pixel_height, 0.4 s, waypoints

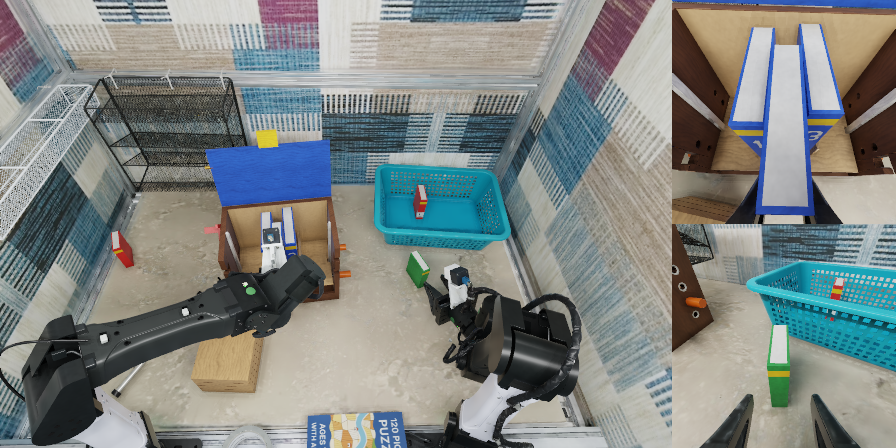R 242 798 464, -38 21 90, 92 0 39, 43. L -119 686 431, -9 59 80, 99 -1 12, 24. Camera 876, 0 78 63, 100 0 0

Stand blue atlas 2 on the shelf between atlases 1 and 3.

R436283077500500500501 L282271180499500502476
